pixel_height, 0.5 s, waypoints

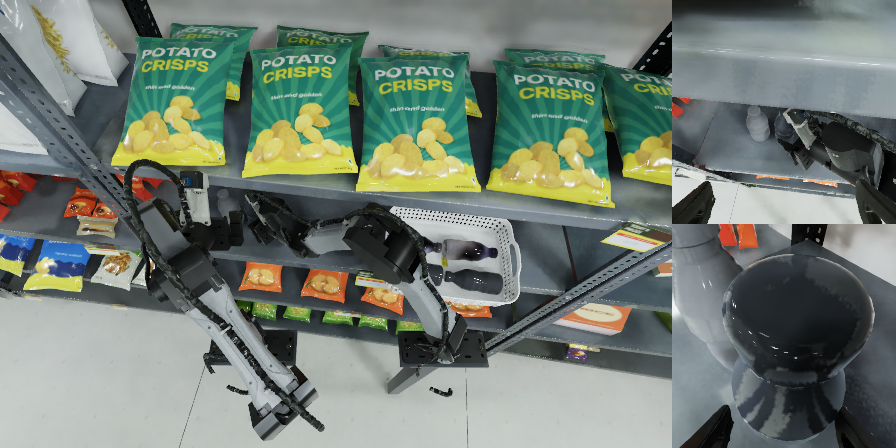R -209 867 529, -60 52 61, 71 -1 71, 69. L -236 606 376, 3 55 84, 100 -2 -2, 93. Camera 928, 0 86 50, 100 0 0

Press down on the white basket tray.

R317241119496493444501 L215214322500500500500
